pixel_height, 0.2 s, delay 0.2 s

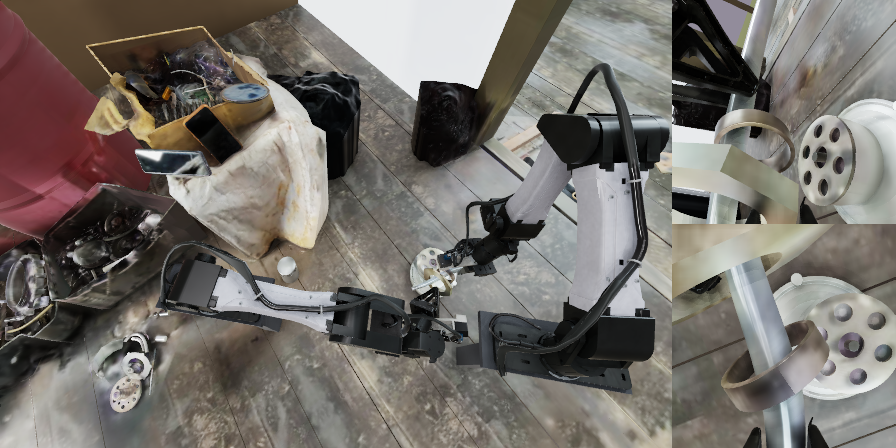R 294 805 257, -29 95 -6, -18 1 98, 21. L 222 831 193, 57 22 79, 22 89 -41, 16. Camera 1001, -7 89 45, 100 7 0

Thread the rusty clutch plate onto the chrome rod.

R460268195500500500479 L430295147500502505484
